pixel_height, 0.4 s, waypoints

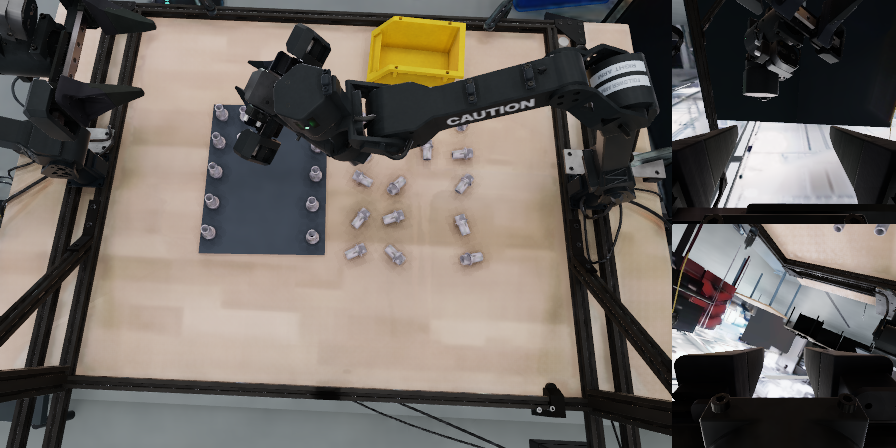R -117 535 368, -71 29 64, -49 44 -75, 34. L -212 406 305, 100 4 -4, 4 -1 100, 80. Camera 768, 1 96 28, 100 -1 0

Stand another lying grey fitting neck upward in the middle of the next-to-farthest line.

R286115161520486446501 L139058361
